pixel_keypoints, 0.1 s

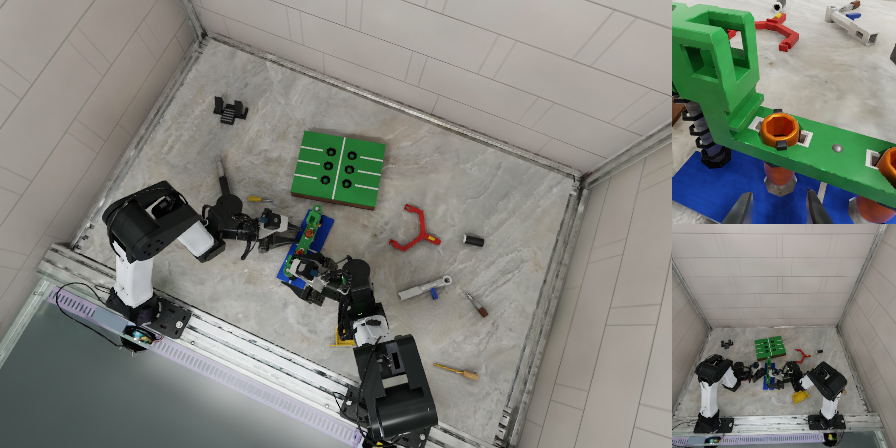R -100 107 929, -89 -29 36, -39 89 -25, 63. L -98 28 1011, 96 11 26, -4 96 -26, 29. Camera 1012, 0 -26 -97

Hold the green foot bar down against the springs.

R503593499465539500448592500 L413509500461529501462505499
